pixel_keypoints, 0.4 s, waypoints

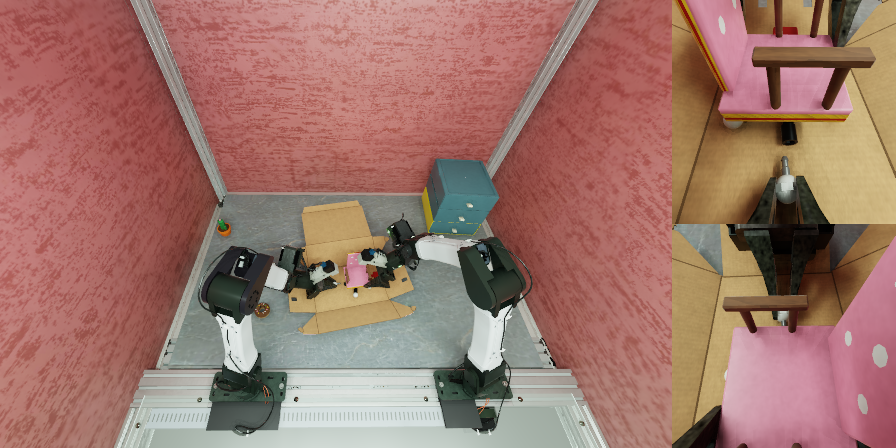R 99 172 918, -77 49 41, -15 -77 62, 78. L -12 207 930, 83 23 50, 17 76 -63, 16. Camera 869, 2 -64 -77

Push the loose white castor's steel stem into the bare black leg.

R559552500532593504526559497 L465584496497595497497587487
